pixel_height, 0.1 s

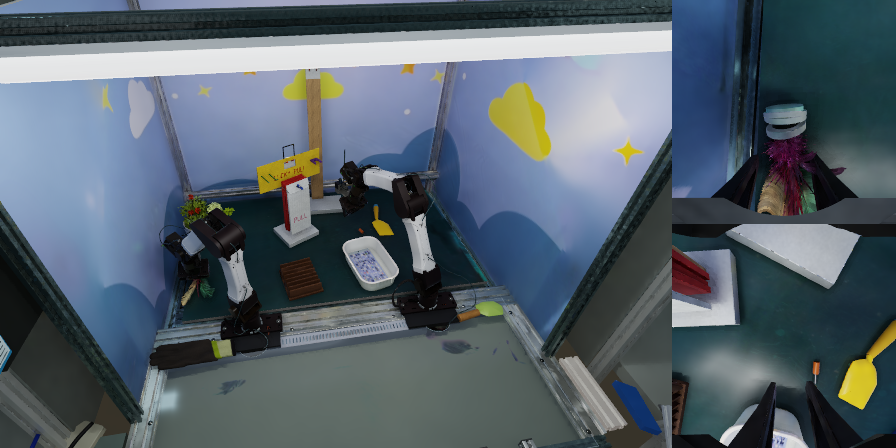R 52 933 1245, -21 94 27, 82 2 57, 33. L -526 1030 977, -20 90 39, 97 11 23, 55. Camera 1051, 0 62 78, 100 0 0

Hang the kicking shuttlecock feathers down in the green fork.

R356220090481501486500 L197276022500500500501
